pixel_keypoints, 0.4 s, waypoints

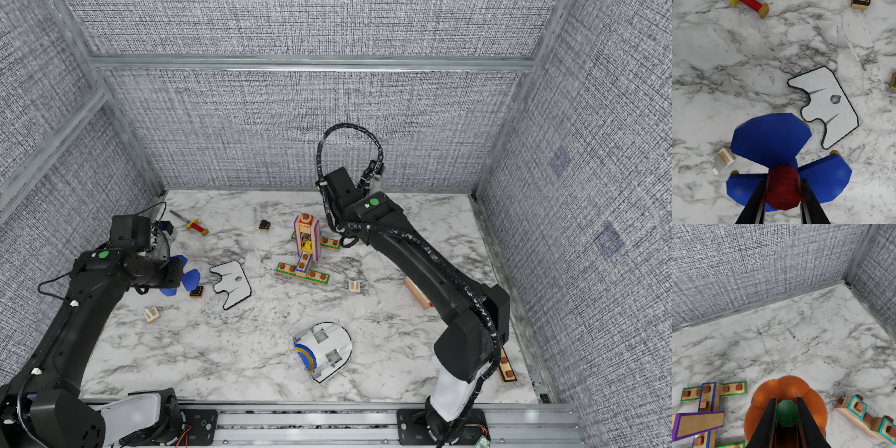R 84 -39 793, 31 -20 93, 93 29 -25, 14. L -387 121 796, -1 21 98, 100 1 1, 24. Camera 869, 1 -64 -77

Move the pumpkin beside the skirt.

R513496434512474444521476453 L312570500343575500335575500
